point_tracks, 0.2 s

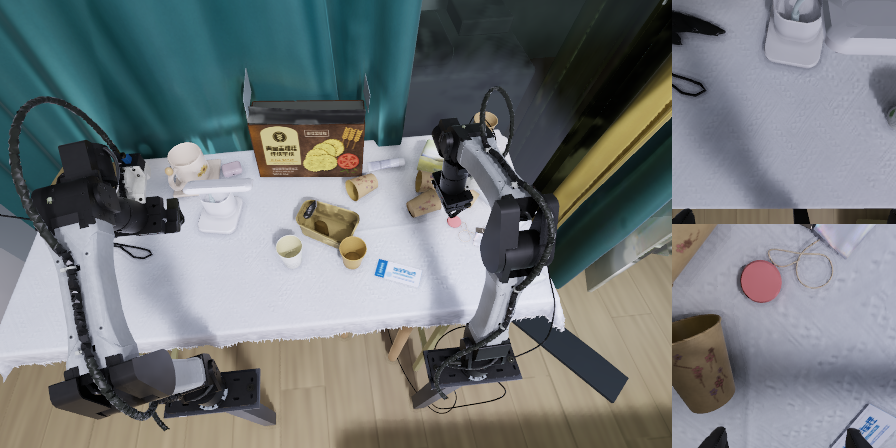R 288 -48 931, 15 50 85, 22 82 -52, 57. L -354 -5 715, -1 8 100, 99 -10 2, 93. Camera 914, -2 -53 -84
0: (453.9, 176.9, 0.829)
1: (442.6, 193.6, 0.952)
2: (454.1, 217.6, 0.911)
10: (121.2, 214.9, 0.595)
11: (185.1, 218.5, 0.716)
12: (127.4, 224.2, 0.714)

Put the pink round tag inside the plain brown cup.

0: (455.3, 176.3, 0.844)
1: (443.7, 193.3, 0.966)
2: (452.1, 217.5, 0.926)
10: (121.2, 214.9, 0.595)
11: (185.1, 218.4, 0.716)
12: (127.4, 224.1, 0.714)
